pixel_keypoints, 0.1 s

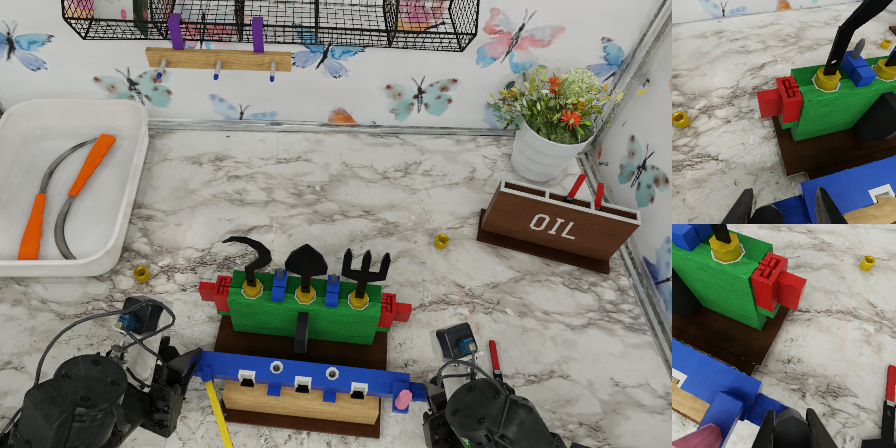R 123 200 614, -28 -18 94, 94 -24 23, 22. L -189 154 604, 29 -33 90, 93 30 -19, 42. Camera 698, 6 -59 -80

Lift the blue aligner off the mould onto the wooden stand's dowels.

R656832501577756497623733504 L271797511360713516311686511
